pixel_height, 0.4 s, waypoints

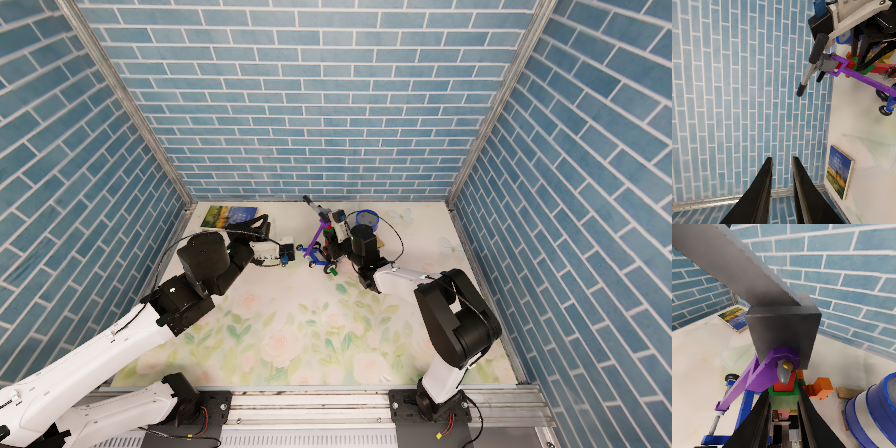R -13 641 500, -56 29 77, 81 2 58, 26. L -166 462 390, 31 14 94, 4 99 -16, 21. Camera 801, 1 77 64, 100 -1 0

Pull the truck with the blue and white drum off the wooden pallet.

R340225169505516500474 L260217353501498500499
